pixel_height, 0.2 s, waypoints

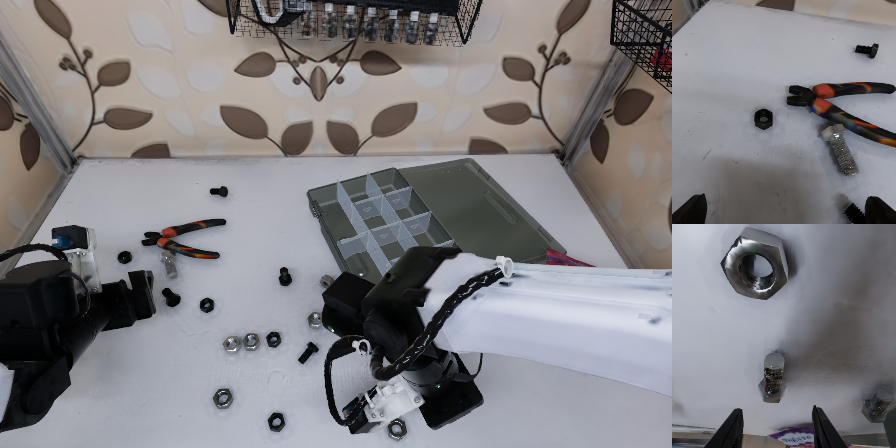R 143 514 187, 38 92 10, -35 4 94, 42. L -337 509 343, -13 52 85, 98 -5 18, 94. Camera 571, 0 74 68, 100 0 0

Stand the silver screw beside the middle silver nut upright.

R455389060503506504499 L115284062
